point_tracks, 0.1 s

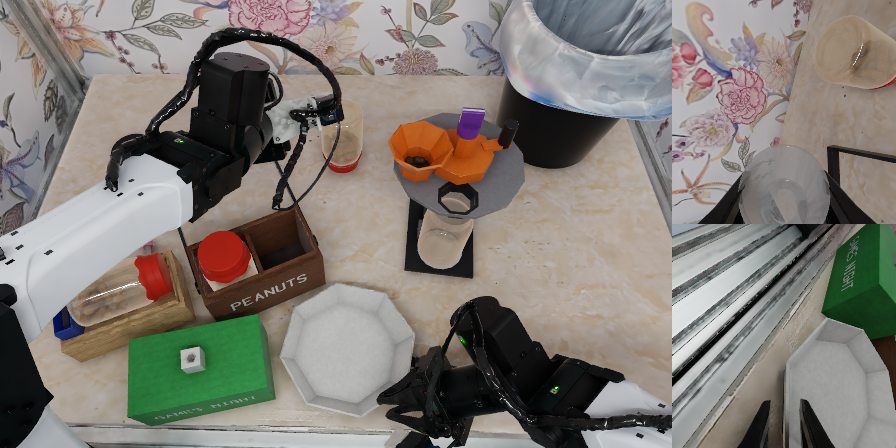R 73 236 619, -76 36 54, -47 -88 -7, 23. L -95 -167 675, 13 -50 86, 21 86 47, 50. Camera 710, -2 -51 -86
0: (476.5, 388.8, 0.554)
1: (399.6, 418.8, 0.621)
2: (384.2, 390.5, 0.618)
10: (244.4, 135.0, 0.572)
11: (275.5, 130.2, 0.692)
12: (262.1, 81.9, 0.659)

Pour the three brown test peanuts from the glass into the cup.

0: (476.7, 389.1, 0.554)
1: (399.8, 419.1, 0.621)
2: (384.3, 390.6, 0.618)
10: (211.2, 134.4, 0.577)
11: (257.1, 122.9, 0.690)
12: (235.4, 79.6, 0.660)
